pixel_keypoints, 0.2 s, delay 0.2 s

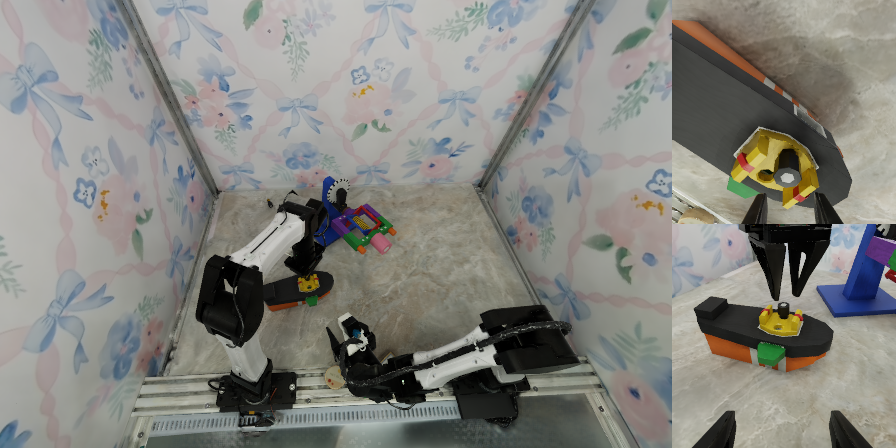R 9 265 724, -50 -49 71, 85 -41 32, 55. L -85 140 821, 0 65 76, 55 -64 54, 27. Camera 859, 1 -62 -78

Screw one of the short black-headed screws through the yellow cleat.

R530710500490664498517639502 L467535493474562494467577500
